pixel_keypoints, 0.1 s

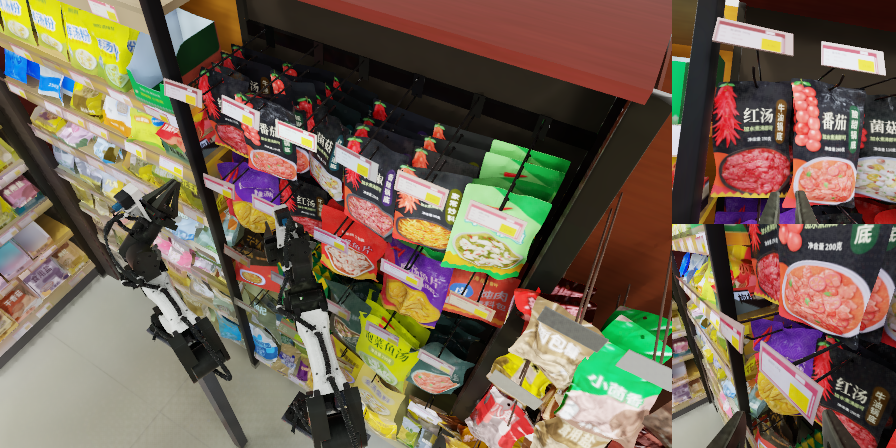R -138 -2 1147, -37 -69 62, 93 -29 23, 46. L -372 -89 1115, 52 -86 4, 77 44 -46, 10. Camera 2273, 0 -63 -77

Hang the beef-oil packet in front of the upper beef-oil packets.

R456571516431515514460505511 L311509500343446500335438500
